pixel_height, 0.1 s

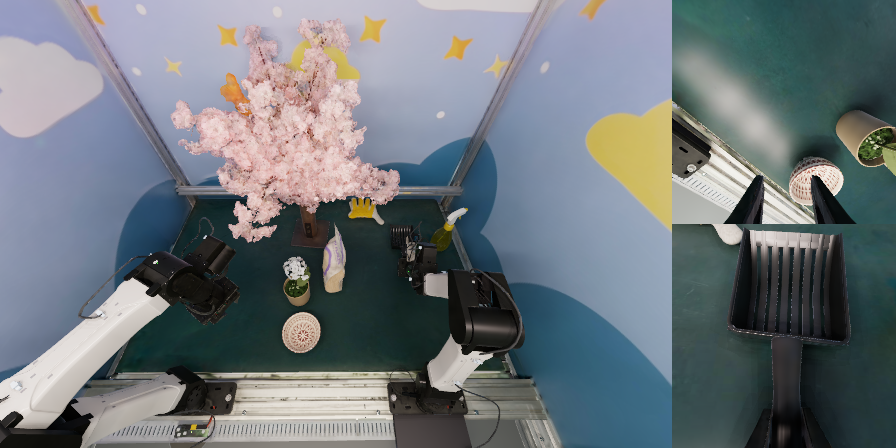R 270 781 456, 1 71 71, 100 0 -1, 22. L -272 621 227, 5 99 14, 57 -14 81, 35. Camera 805, 1 78 63, 100 -1 0

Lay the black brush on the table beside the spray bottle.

R406260021504499499490 L228306184500500500501
